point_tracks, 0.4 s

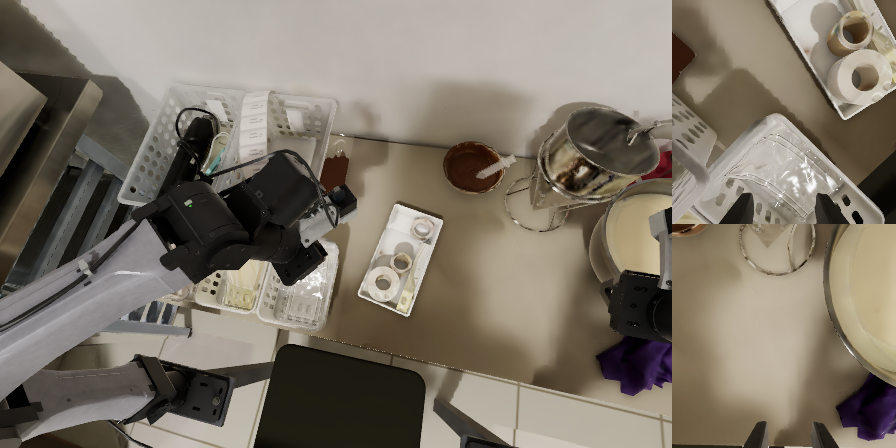R 366 87 431, 17 -6 98, 97 15 -16, 26. L -38 42 541, 37 18 91, 53 76 -37, 36. Camera 671, -10 -35 -93
0: (707.0, 325.3, 0.313)
1: (601.8, 288.6, 0.435)
2: (641.8, 295.3, 0.428)
10: (271.9, 240.1, 0.431)
11: (321.6, 264.4, 0.530)
12: (303.7, 236.7, 0.551)

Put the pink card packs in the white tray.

0: (707.0, 325.4, 0.313)
1: (601.4, 288.6, 0.435)
2: (642.1, 295.4, 0.428)
10: (228.7, 250.5, 0.426)
11: (284.4, 269.8, 0.530)
12: (263.6, 244.8, 0.548)
